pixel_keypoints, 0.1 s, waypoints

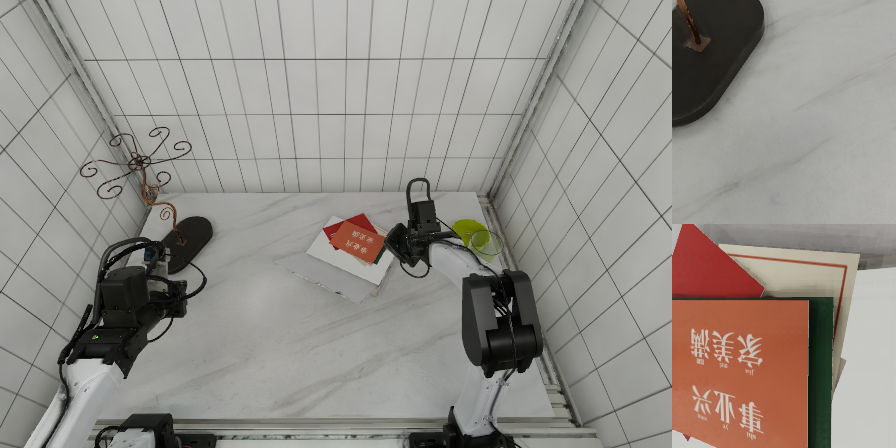R 148 58 974, -32 6 94, 71 68 20, 23. L -355 136 797, 1 -24 97, 100 0 -1, 27. Camera 876, 0 -65 -76

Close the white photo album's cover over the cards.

R578531495550521497562540497 L315628499354591499331591499
